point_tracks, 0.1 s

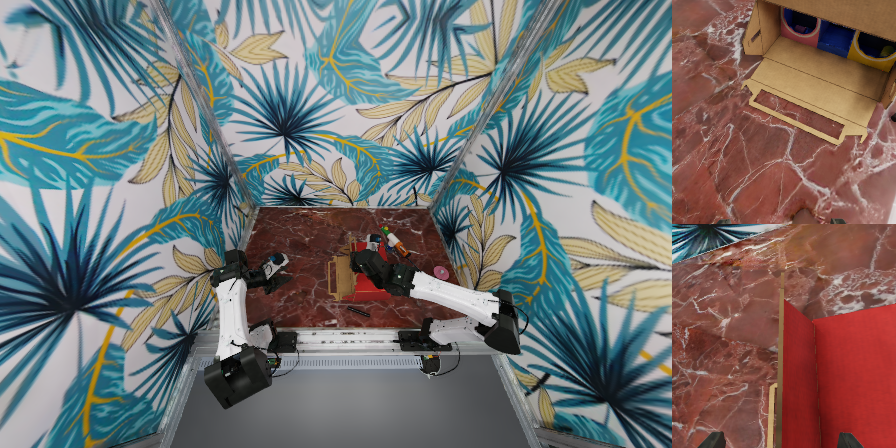R 88 124 746, -28 -25 93, 91 22 34, 52. L -186 187 713, 70 3 71, 51 68 -53, 44. Camera 890, 2 -63 -78
0: (371.9, 269.7, 0.635)
1: (350.1, 253.7, 0.734)
2: (365.9, 256.8, 0.758)
10: (255.1, 278.9, 0.628)
11: (290.3, 280.5, 0.696)
12: (284.0, 266.6, 0.730)

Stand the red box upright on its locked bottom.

0: (371.8, 269.7, 0.635)
1: (350.4, 253.8, 0.735)
2: (365.5, 256.7, 0.758)
10: (255.2, 279.0, 0.628)
11: (290.2, 280.5, 0.696)
12: (284.1, 266.7, 0.730)
